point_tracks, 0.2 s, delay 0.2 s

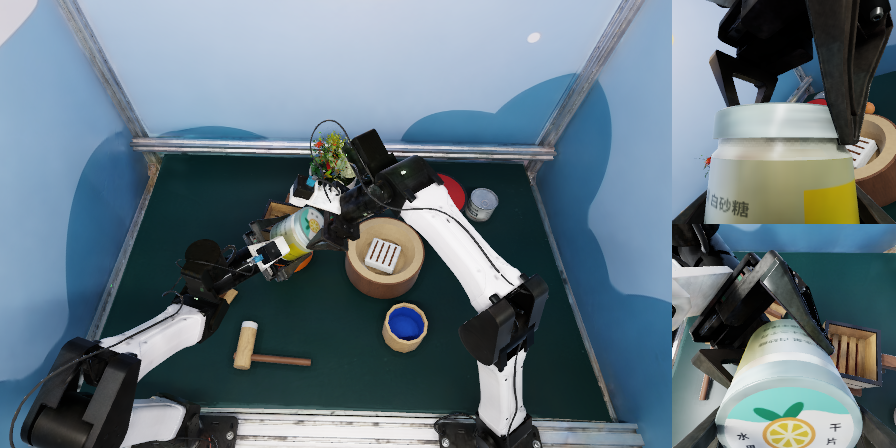R -43 5 755, -74 37 56, 0 -84 55, 82. L -83 26 783, 83 -46 31, 47 88 5, 82. Camera 901, 1 -56 -83
0: (361.4, 202.1, 0.688)
1: (312.8, 249.6, 0.728)
2: (314.5, 205.6, 0.783)
10: (241.0, 266.1, 0.746)
11: (306.9, 259.0, 0.786)
12: (282.9, 214.5, 0.781)

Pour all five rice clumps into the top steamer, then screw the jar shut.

0: (369.0, 200.1, 0.683)
1: (321.6, 240.2, 0.735)
2: (318.3, 212.4, 0.763)
10: (241.2, 266.2, 0.746)
11: (302.4, 250.2, 0.784)
12: (288.1, 223.5, 0.781)
